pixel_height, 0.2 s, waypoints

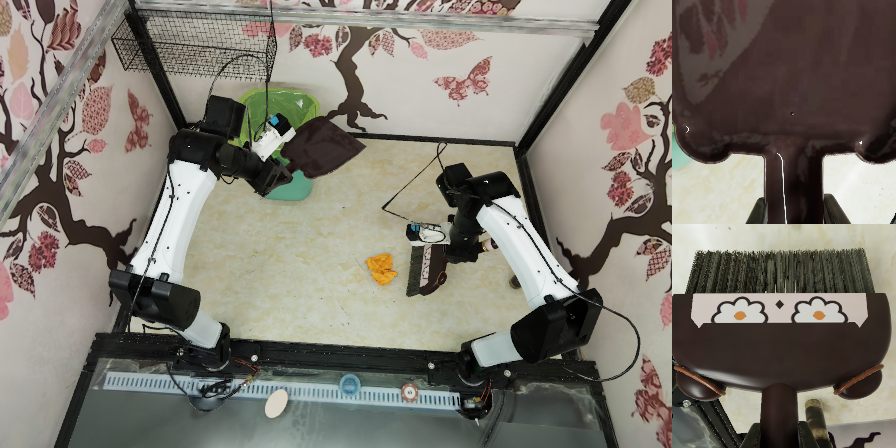R 286 781 377, 8 100 -3, 21 2 98, 21. L -104 664 512, 57 74 35, 64 -14 -75, 29. Camera 983, 2 86 51, 100 -2 0

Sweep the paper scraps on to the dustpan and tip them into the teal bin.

R454256201500500500479 L279198279508553507471
